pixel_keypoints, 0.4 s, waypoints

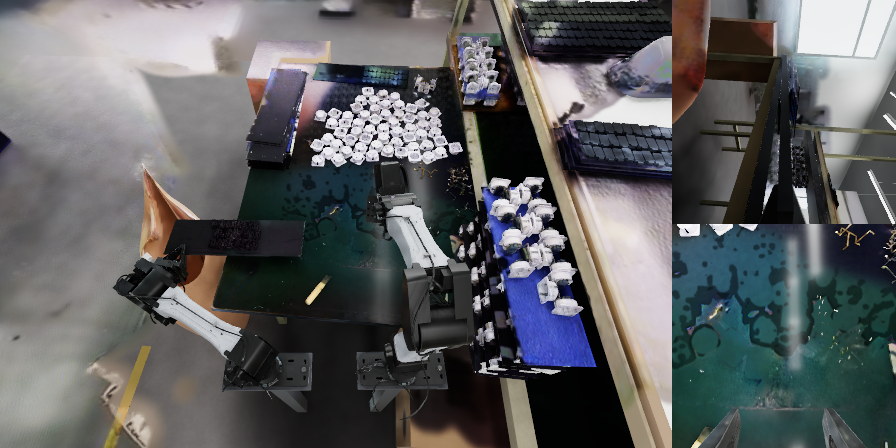R 130 -37 950, 6 -3 100, 100 6 -6, 55. L -489 79 1143, 23 -81 54, -5 -57 -82, 4. Camera 1028, -2 -53 -85

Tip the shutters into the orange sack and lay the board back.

R553479500536479500562480501 L314605473328551481330555475
